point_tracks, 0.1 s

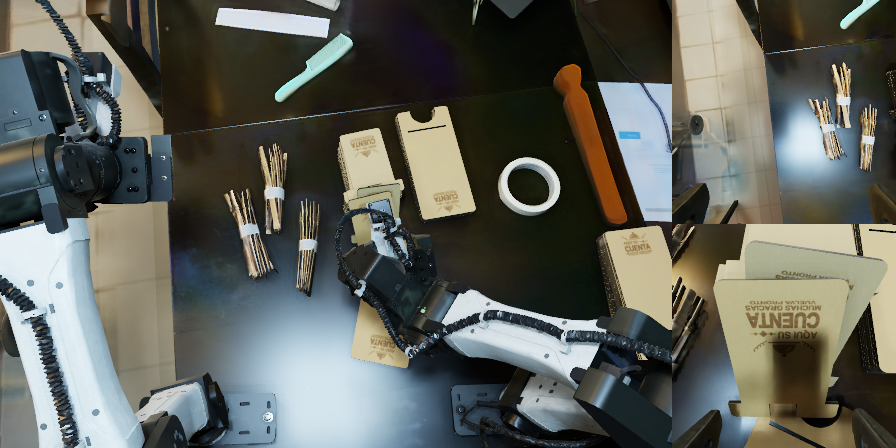R 73 36 899, -10 -42 90, 97 -24 0, 83. L -239 -66 658, 0 -16 99, 100 -2 0, 94. Camera 918, 0 -33 -94
0: (398.4, 287.6, 0.791)
1: (350.7, 255.1, 0.899)
2: (415.0, 239.3, 0.899)
10: (79.3, 173.1, 0.539)
11: (175.4, 165.0, 0.658)
12: (74.9, 166.6, 0.658)

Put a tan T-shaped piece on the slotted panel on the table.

0: (396.1, 280.1, 0.792)
1: (346.8, 246.1, 0.897)
2: (411.8, 230.0, 0.899)
